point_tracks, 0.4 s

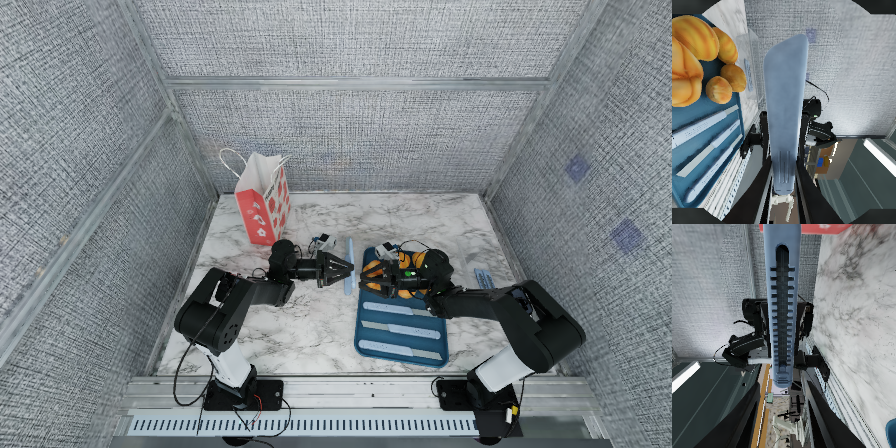R 75 150 766, -100 3 0, 2 65 76, 46. L 37 125 787, 100 2 -2, -1 -64 -77, 23. Camera 876, 0 -63 -77
0: (409.3, 279.0, 0.766)
1: (364.9, 273.9, 0.741)
2: (363.6, 286.3, 0.791)
10: (305.8, 268.8, 0.790)
11: (349.8, 265.4, 0.771)
12: (349.3, 273.7, 0.804)

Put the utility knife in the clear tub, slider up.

0: (399.3, 278.8, 0.766)
1: (354.6, 274.0, 0.741)
2: (353.8, 286.0, 0.791)
10: (305.8, 268.9, 0.790)
11: (349.7, 267.7, 0.780)
12: (349.5, 271.6, 0.795)
